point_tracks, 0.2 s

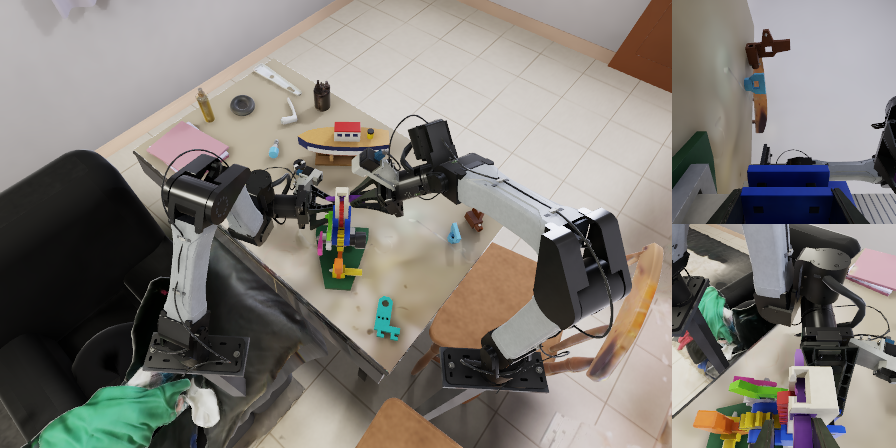R 41 -52 801, -88 22 42, 3 -86 51, 23. L 0 -35 925, 100 5 -3, 0 -50 -87, 49. Camera 857, -1 -53 -85
0: (412.6, 182.8, 0.751)
1: (356.1, 207.2, 0.790)
2: (356.2, 190.0, 0.812)
10: (285.3, 206.7, 0.929)
11: (335.8, 201.2, 0.895)
12: (335.8, 216.8, 0.955)

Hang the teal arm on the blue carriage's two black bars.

0: (420.3, 181.8, 0.747)
1: (363.4, 206.5, 0.789)
2: (363.6, 188.8, 0.811)
10: (285.3, 206.7, 0.929)
11: (335.8, 206.2, 0.914)
12: (335.8, 212.3, 0.937)
